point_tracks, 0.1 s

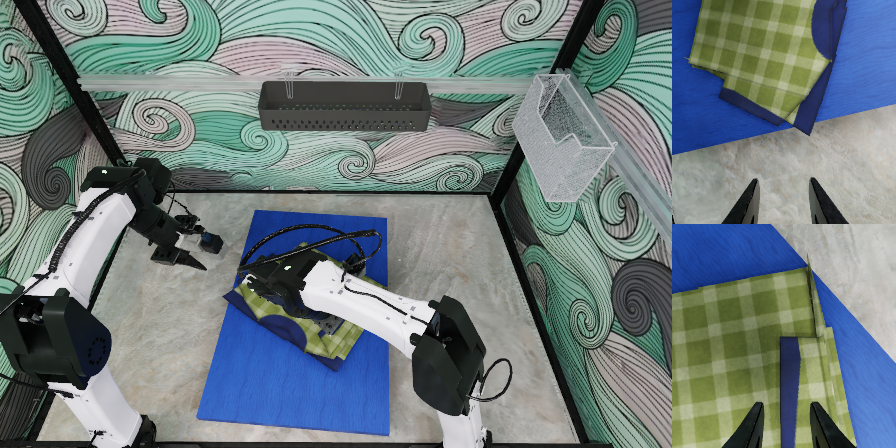R 1 172 789, 33 27 90, 72 54 -43, 34. L -270 73 793, 45 54 71, -30 84 -46, 35. Camera 885, 1 -64 -77
0: (314.0, 302.7, 0.680)
1: (327.1, 299.3, 0.800)
2: (346.2, 316.0, 0.777)
10: (160.0, 227.9, 0.708)
11: (198.8, 271.1, 0.780)
12: (210.8, 247.6, 0.805)

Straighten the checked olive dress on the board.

0: (311.5, 310.8, 0.711)
1: (325.3, 307.9, 0.830)
2: (343.6, 323.8, 0.806)
10: (160.0, 227.9, 0.708)
11: (198.9, 270.9, 0.781)
12: (210.8, 247.8, 0.805)
